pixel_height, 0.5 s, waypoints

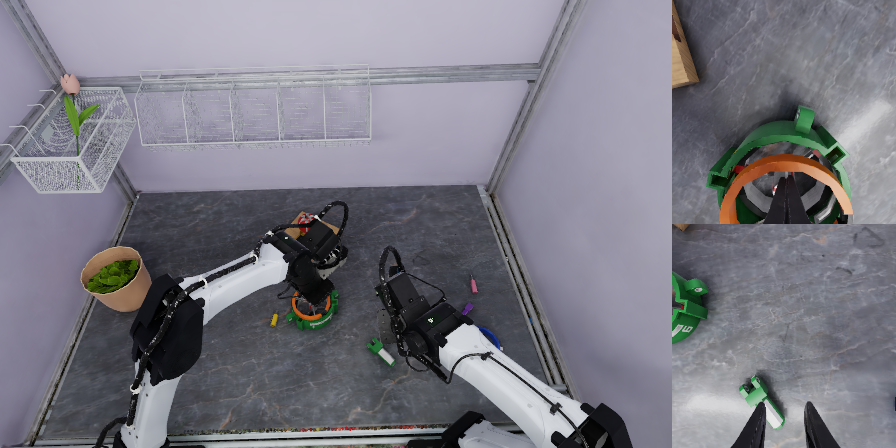R 126 777 357, -6 87 49, 99 0 11, 28. L -48 824 450, 18 97 19, 72 0 -70, 1. Camera 888, 0 78 63, 100 1 0

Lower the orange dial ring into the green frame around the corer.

R396321111500500500501 L319291067503500498499
